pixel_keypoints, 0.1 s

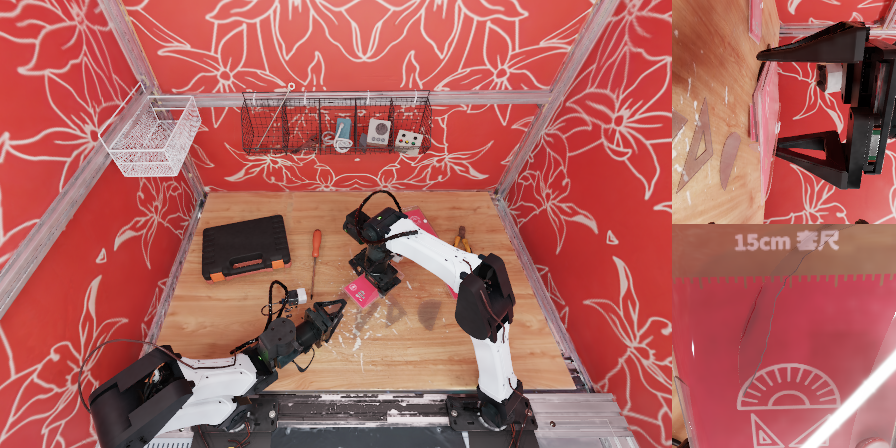R 98 162 862, -3 67 74, 65 57 -50, 85. L 9 216 786, 75 -40 52, 12 -69 -71, 59. Camera 875, -1 -64 -77

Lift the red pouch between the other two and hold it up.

R542548484523569484547604492 L465671500506615497501641503
